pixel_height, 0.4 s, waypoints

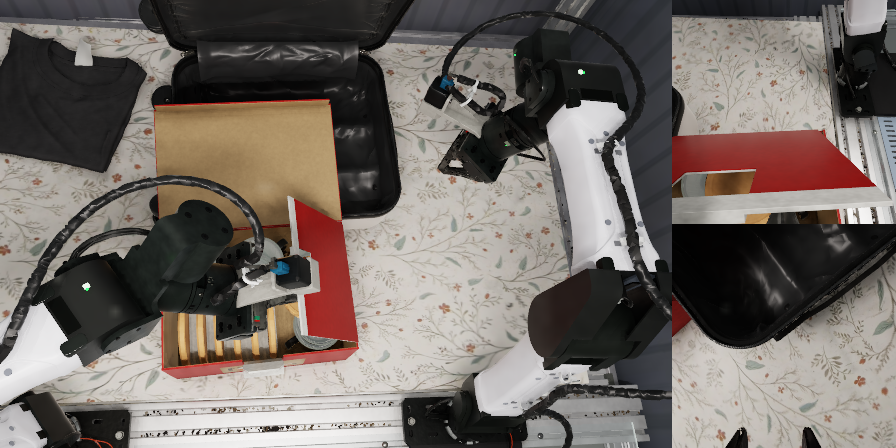R 253 680 370, -37 92 11, 53 11 84, 29. L 25 646 149, 82 57 6, 8 0 -100, 0. Camera 886, 11 93 36, 99 -12 0

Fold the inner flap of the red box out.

R466170212503491481501 L347291267500495502500
